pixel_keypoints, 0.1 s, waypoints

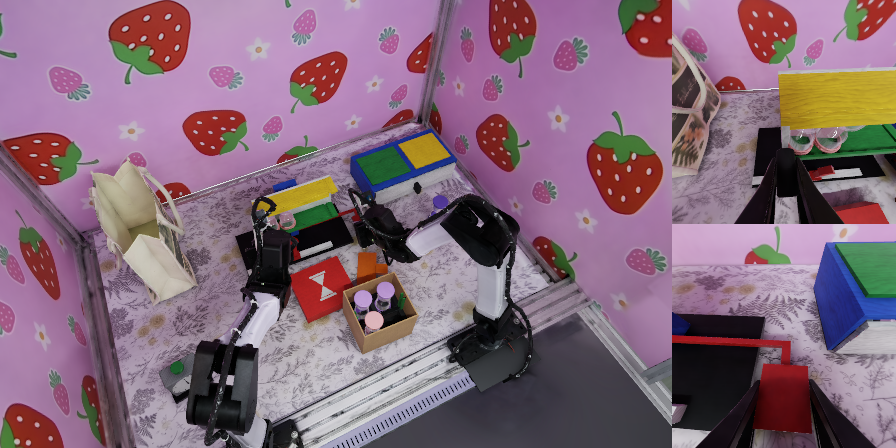R 76 -5 1278, -37 -29 88, 90 -37 25, 45. L -175 32 1090, -28 -48 83, 95 -28 16, 19. Camera 1096, -1 -56 -83

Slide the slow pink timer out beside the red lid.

R544516501516502501534491500 L435560497434517497422523498
